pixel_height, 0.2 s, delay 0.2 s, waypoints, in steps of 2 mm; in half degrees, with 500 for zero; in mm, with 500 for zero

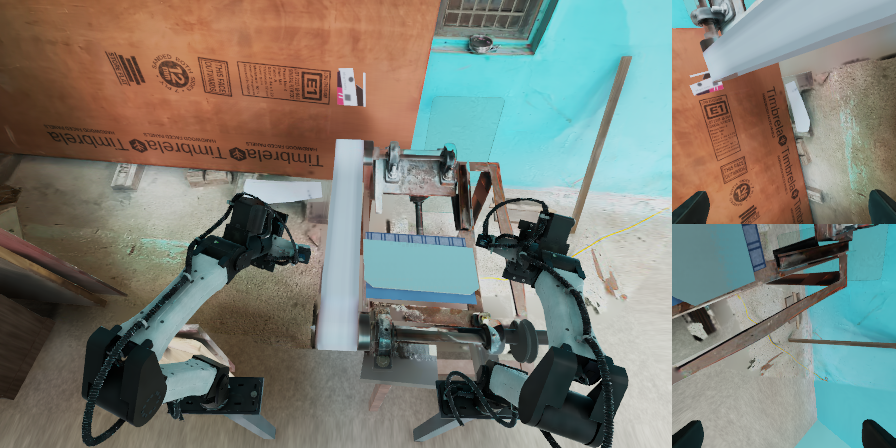R 447 794 470, 22 75 62, 24 -66 71, 93. L -144 771 496, 27 72 64, -28 69 -66, 94. Camera 1814, 0 82 57, 100 0 0

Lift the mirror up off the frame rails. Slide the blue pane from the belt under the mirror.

R519250508497499501501 L278235521499500500499
